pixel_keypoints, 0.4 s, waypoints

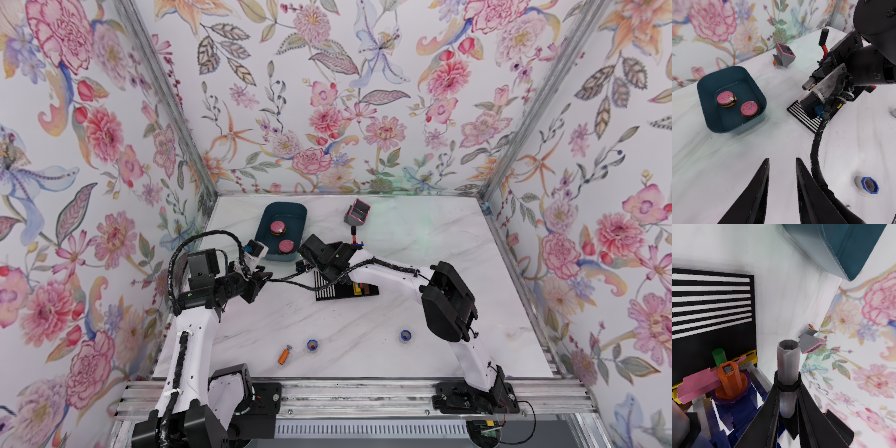R 4 94 903, 8 -13 99, -21 -97 -11, 17. L -195 134 786, 51 -13 85, 78 49 -39, 28. Camera 882, 1 -63 -77

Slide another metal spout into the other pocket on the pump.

R499563513503554511501541512 L393594500436581498422565502
